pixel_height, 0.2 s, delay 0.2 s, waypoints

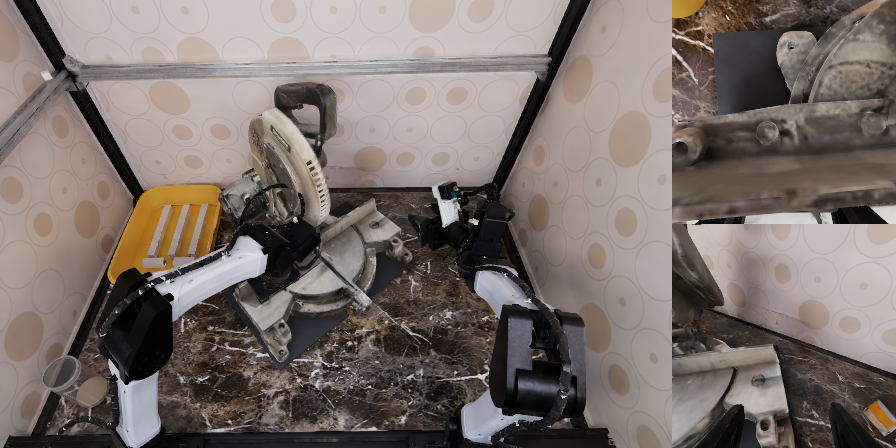R 201 663 587, -49 26 83, 86 1 50, 61. L -161 773 463, -23 92 30, 79 0 61, 58. Camera 882, -1 77 64, 100 1 0

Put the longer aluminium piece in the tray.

R424213218500499500501 L262281155500500500459
